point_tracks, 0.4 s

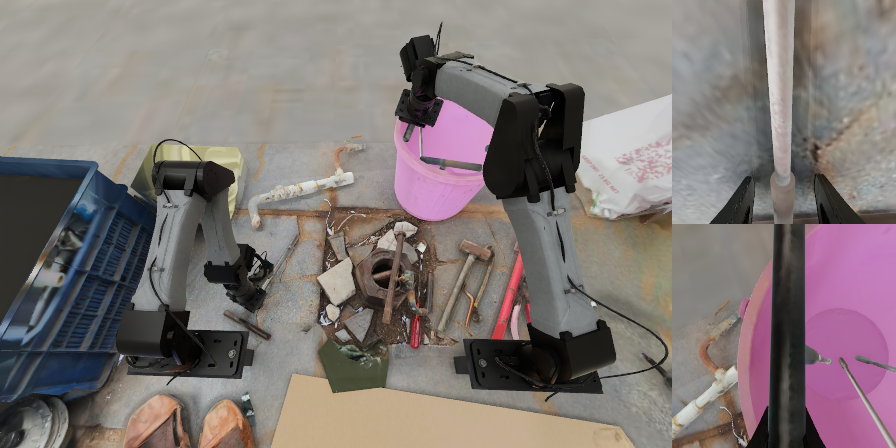R 217 -289 738, 16 -5 99, 93 35 -13, 18. L -259 247 844, 1 55 84, 88 39 -27, 44. Camera 863, -4 -47 -88
0: (420.9, 102.0, 0.620)
1: (407.7, 117.4, 0.741)
2: (420.9, 121.6, 0.736)
10: (242.4, 289.2, 0.743)
11: (262.1, 307.0, 0.835)
12: (246.0, 297.5, 0.852)

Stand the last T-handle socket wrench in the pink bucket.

0: (420.5, 104.0, 0.624)
1: (410.4, 120.5, 0.744)
2: (417.4, 122.7, 0.741)
10: (243.5, 288.5, 0.748)
11: (263.1, 305.5, 0.841)
12: (247.1, 296.2, 0.858)
